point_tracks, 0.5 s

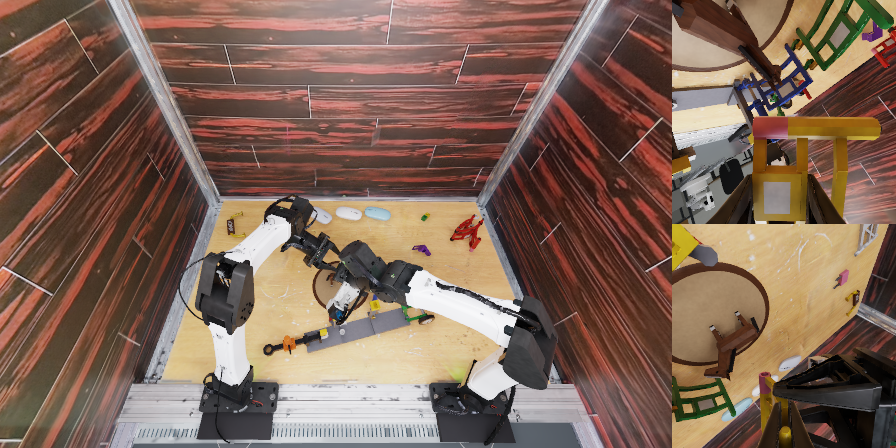R 13 141 799, -44 7 89, -78 -53 -35, 7. L 6 114 842, 78 53 33, 54 -84 5, 35. Camera 911, 0 -62 -78
0: (363.3, 278.7, 0.692)
1: (344.3, 276.4, 0.804)
2: (336.9, 271.9, 0.794)
10: (304.7, 242.1, 0.802)
11: (343.0, 254.9, 0.843)
12: (332.9, 270.5, 0.840)

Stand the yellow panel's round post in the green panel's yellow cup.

0: (363.4, 278.7, 0.690)
1: (343.4, 275.5, 0.801)
2: (337.9, 272.2, 0.794)
10: (304.8, 242.1, 0.802)
11: (344.4, 252.8, 0.843)
12: (331.5, 272.6, 0.840)
